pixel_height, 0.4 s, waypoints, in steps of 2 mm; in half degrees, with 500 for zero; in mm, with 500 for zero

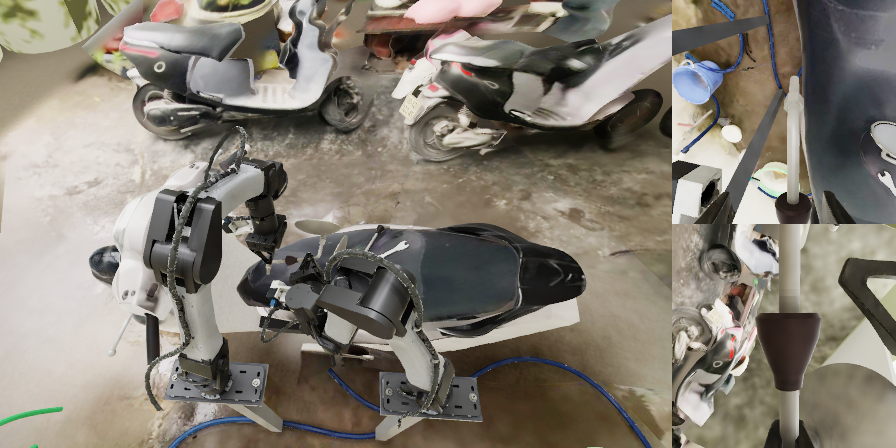R -64 782 435, -9 17 98, -42 -90 11, 8. L -157 778 449, 5 98 -21, 26 19 95, 51. Camera 1834, 0 82 57, 100 0 0

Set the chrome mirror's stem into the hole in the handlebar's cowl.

R309253536506501509492 L276255517505500497499
